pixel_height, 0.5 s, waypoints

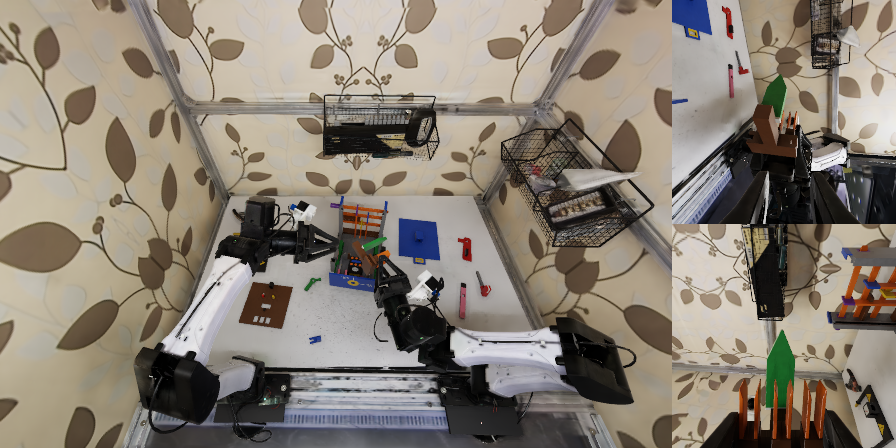R 111 600 354, -21 -9 97, -3 100 8, 51. L -13 553 382, 97 22 7, 23 -97 -11, 31. Camera 889, -1 78 63, 100 1 0

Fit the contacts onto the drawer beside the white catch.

R377267307503490518460 L332245337500501499501
